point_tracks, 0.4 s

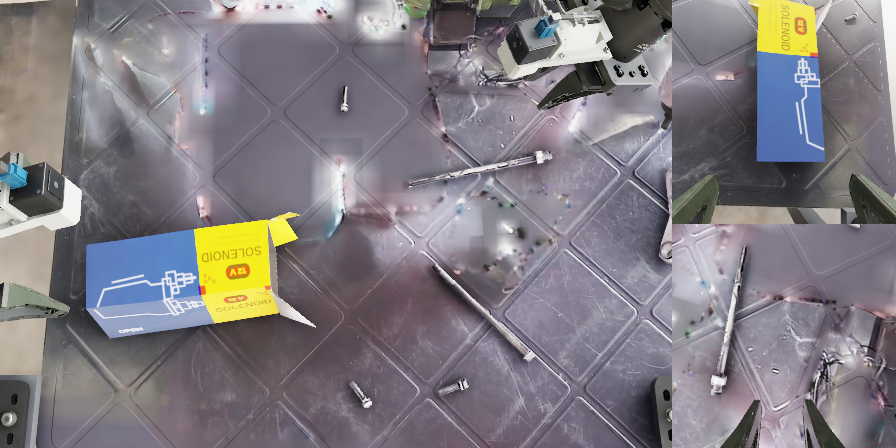R 206 -136 725, -50 38 78, -32 -92 25, 32. L -245 31 640, 64 29 71, 11 88 -46, 92. Camera 710, -1 -25 -97
0: (641.9, 14.1, 0.632)
1: (552.5, 110.0, 0.719)
2: (532.4, 65.1, 0.732)
10: (-87.2, 219.1, 0.555)
11: (52.1, 319.9, 0.614)
12: (61.2, 204.4, 0.666)

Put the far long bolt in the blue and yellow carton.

0: (662.3, 80.5, 0.619)
1: (560.0, 163.6, 0.705)
2: (546.1, 116.7, 0.718)
10: (-35.6, 234.3, 0.584)
11: (90.6, 333.2, 0.639)
12: (96.8, 224.3, 0.696)
